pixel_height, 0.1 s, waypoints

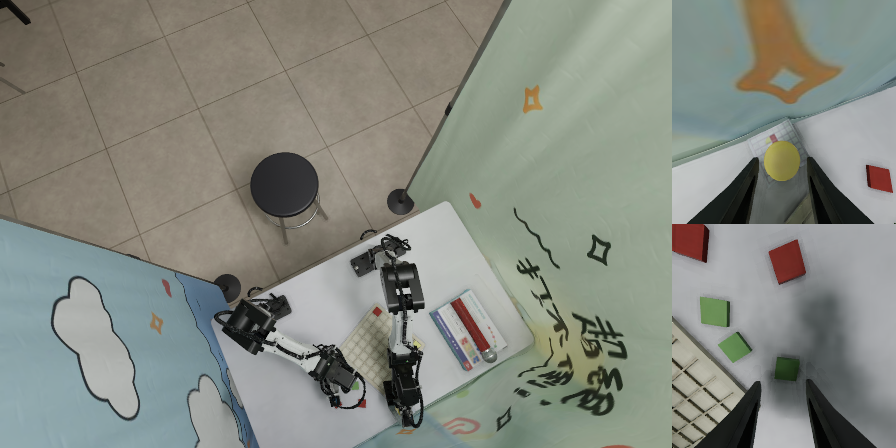R -17 1330 -150, 8 98 -20, -97 3 -22, 46. L 208 1314 -261, 8 69 -72, -99 0 -11, 50. Camera 1358, 0 97 25, 100 0 0

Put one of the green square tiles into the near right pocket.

R331369026501511497501 L401406043501500500500
